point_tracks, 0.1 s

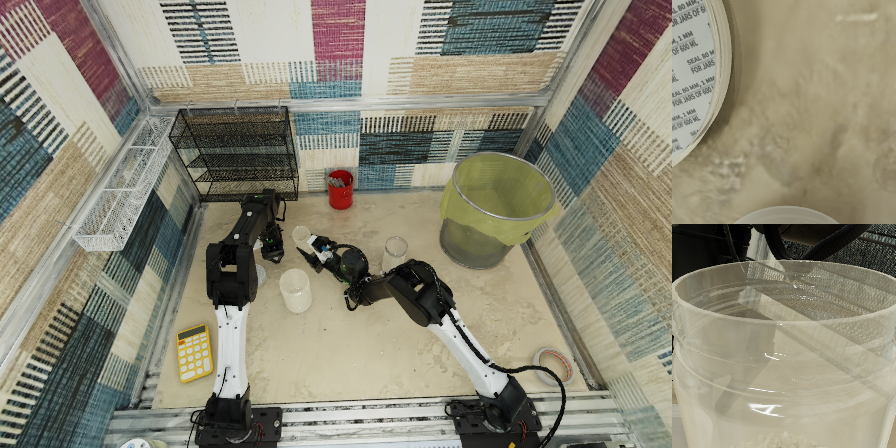R -95 60 1010, -79 -52 32, 60 -75 27, 54. L -199 97 1059, 2 60 80, -23 -77 59, 56. Camera 905, -2 -62 -78
0: (336.1, 264.6, 0.972)
1: (298.4, 252.1, 1.000)
2: (313.2, 234.1, 1.020)
10: (268.6, 232.1, 0.964)
11: (274.1, 244.1, 1.082)
12: (276.8, 263.2, 1.037)

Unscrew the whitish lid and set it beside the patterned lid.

0: (337.1, 263.9, 0.964)
1: (303.4, 247.1, 1.001)
2: (309.8, 238.8, 1.009)
10: (268.7, 231.9, 0.962)
11: (273.9, 241.8, 1.085)
12: (277.3, 266.0, 1.028)
